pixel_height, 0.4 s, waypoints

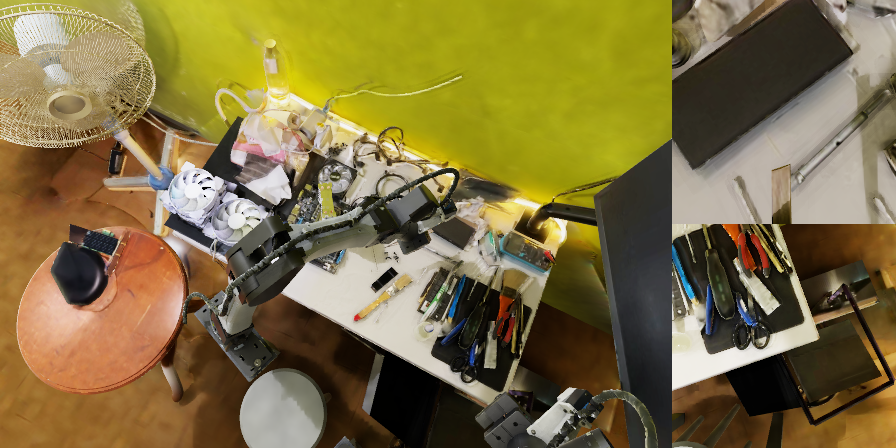R 288 707 -61, 33 88 33, 68 2 -73, 93. L 202 932 332, 52 83 18, 34 -1 -94, 7. Camera 1020, 0 93 36, 100 0 0

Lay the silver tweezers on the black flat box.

R523425313500500500501 L449217085502568501495
